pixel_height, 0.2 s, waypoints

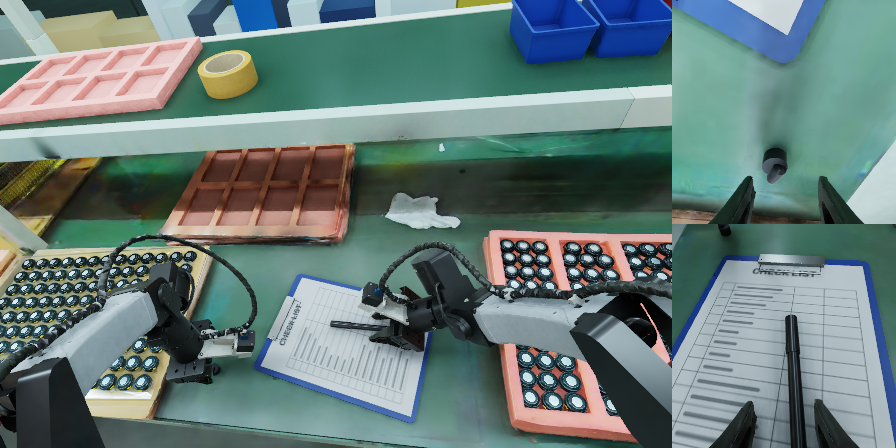R -20 671 311, -79 60 13, 17 2 98, 44. L -345 668 251, 0 100 -3, 13 -3 -99, 47. Camera 708, -11 75 65, 99 15 0

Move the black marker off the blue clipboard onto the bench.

R376325035500499500496 L211367030503499501499
